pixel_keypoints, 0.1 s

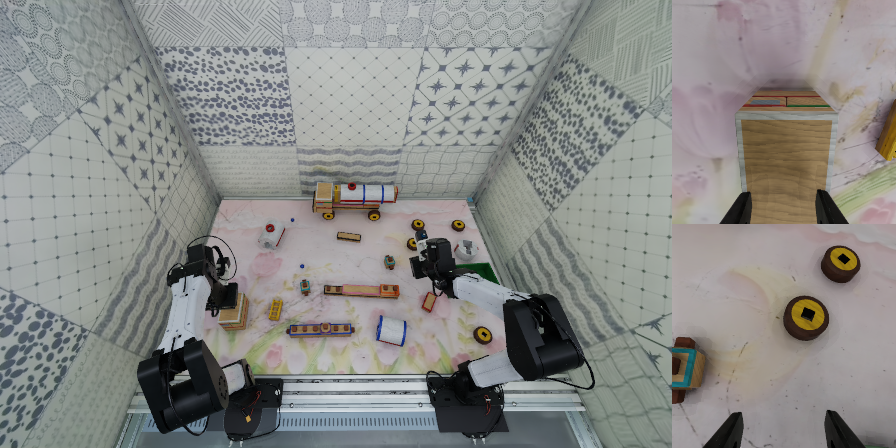R 293 124 949, -4 -11 99, 97 -25 1, 50. L -326 238 815, -3 51 86, 100 -5 6, 40. Camera 894, 0 -63 -78

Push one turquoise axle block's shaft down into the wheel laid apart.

R588559508566540502583536503 L378601500404617501381619500
